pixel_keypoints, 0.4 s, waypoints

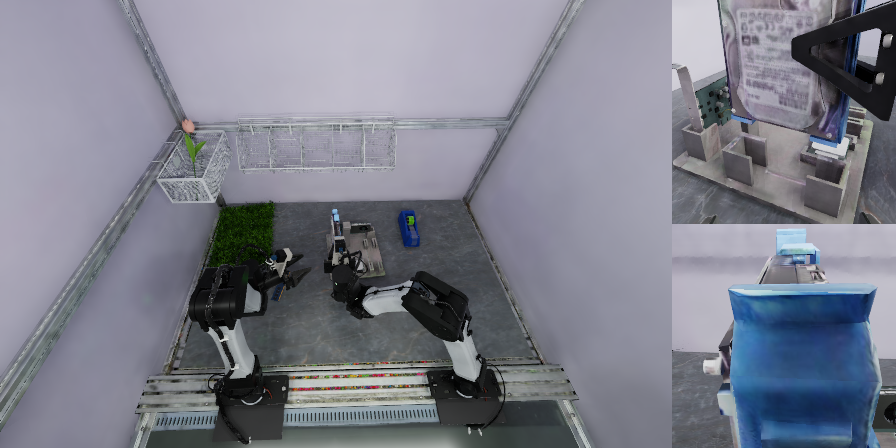R 4 71 885, -10 -75 65, 100 -7 7, 24. L -112 136 894, 85 -36 38, 52 65 -55, 59. Camera 889, 0 -63 -77

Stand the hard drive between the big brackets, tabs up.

R506585532499540530504539528 L435581500474573497462544503
